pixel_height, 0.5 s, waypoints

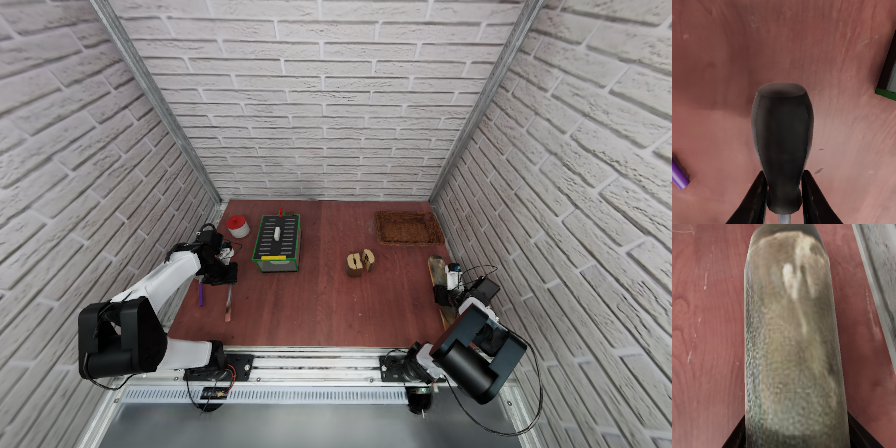R 426 775 299, 7 79 61, 100 -3 -8, 61. L -386 743 319, 0 99 11, 99 -2 13, 26. Camera 810, 1 78 62, 100 -1 0

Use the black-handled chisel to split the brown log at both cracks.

R441289035503497504459 L233289027488500500474
